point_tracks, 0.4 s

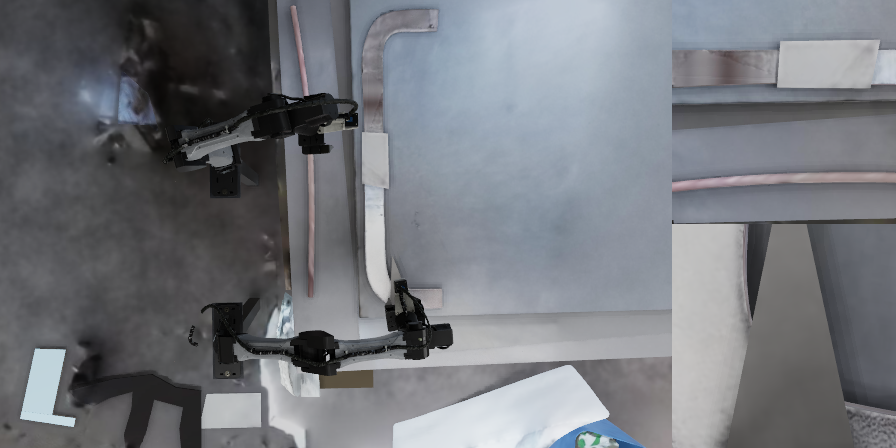R 175 209 1958, -9 -47 88, 98 -17 1, 55. L -19 -230 1692, 45 -2 89, 2 100 2, 93. Camera 2000, 3 0 -100
0: (408.1, 326.4, 1.853)
1: (386.7, 302.8, 1.958)
2: (413.6, 298.0, 1.959)
10: (303.1, 121.6, 1.585)
11: (328.6, 150.7, 1.693)
12: (327.5, 102.9, 1.691)

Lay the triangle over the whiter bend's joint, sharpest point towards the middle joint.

0: (407.7, 327.0, 1.845)
1: (379.1, 304.6, 1.950)
2: (420.0, 297.3, 1.951)
10: (303.8, 126.7, 1.610)
11: (332.2, 147.9, 1.718)
12: (320.0, 107.4, 1.720)
